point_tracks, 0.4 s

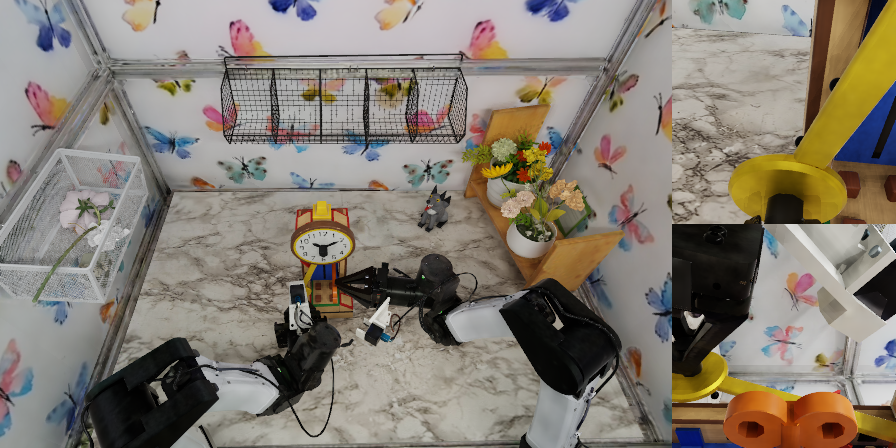R 12 119 801, -99 -11 9, 0 -65 -76, 7. L -77 165 848, -12 -57 81, 99 -11 7, 17. Camera 867, 0 -65 -76
0: (401.7, 290.8, 0.790)
1: (341.8, 286.7, 0.811)
2: (342.0, 279.5, 0.790)
10: (303.2, 347.5, 0.750)
11: (308.8, 300.2, 0.849)
12: (291.4, 302.4, 0.847)

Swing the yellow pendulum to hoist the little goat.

0: (401.7, 290.2, 0.790)
1: (341.9, 285.4, 0.809)
2: (342.0, 280.0, 0.794)
10: (303.2, 347.5, 0.750)
11: (308.7, 300.2, 0.849)
12: (291.5, 302.4, 0.847)
